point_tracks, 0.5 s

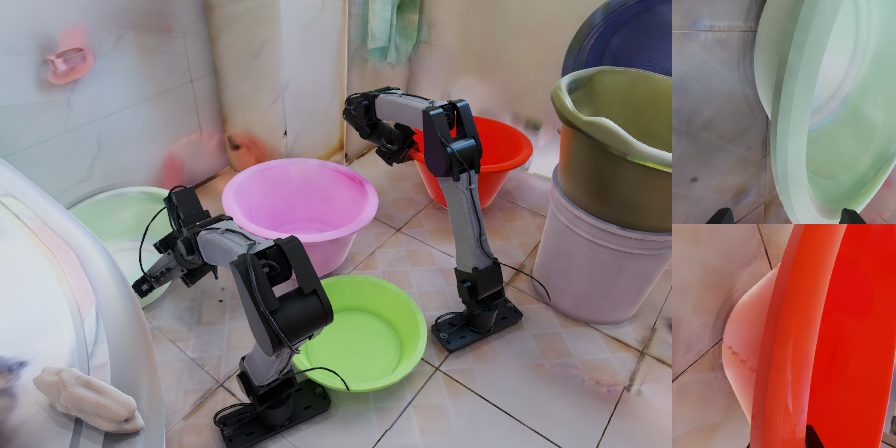R 200 -183 1316, 65 20 73, 57 -77 -30, 19. L -322 77 1038, -50 24 83, -59 -79 -13, 58. Camera 875, 0 -77 -64
0: (386.7, 137.8, 1.228)
1: (409.3, 158.8, 1.322)
2: (418.5, 146.6, 1.310)
10: (193.1, 250.4, 0.939)
11: (164.6, 247.0, 1.033)
12: (189.1, 277.3, 1.043)

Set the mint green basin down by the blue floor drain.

0: (386.7, 137.9, 1.228)
1: (411.5, 155.9, 1.319)
2: (416.3, 149.6, 1.313)
10: (182.4, 257.6, 0.975)
11: (154.3, 254.0, 1.067)
12: (178.7, 282.9, 1.079)
